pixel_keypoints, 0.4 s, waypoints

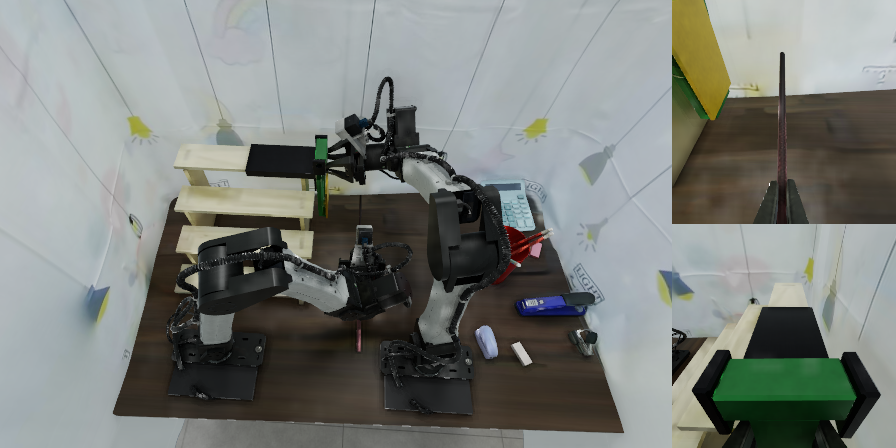R -25 -139 803, -99 5 14, 3 -86 51, 34. L 58 51 870, 2 -65 76, 100 3 0, 6. Camera 855, 0 -51 -86

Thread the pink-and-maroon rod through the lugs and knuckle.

R543400498488412511489402489 L517580445517530465510529464
